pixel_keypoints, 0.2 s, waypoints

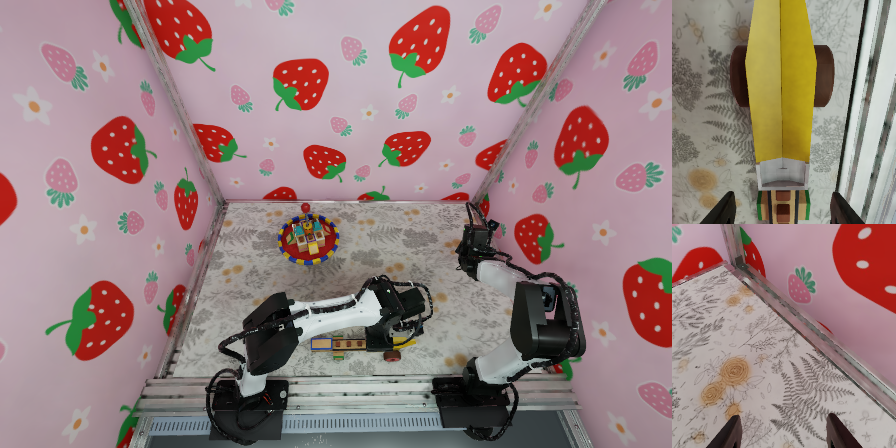R 492 79 941, 57 -14 81, 75 49 -45, 49. L 111 319 765, 4 64 77, 1 77 -64, 56. Camera 904, 2 -63 -78

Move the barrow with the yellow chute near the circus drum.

R636546500630525503652543498 L543651520541696515538650520
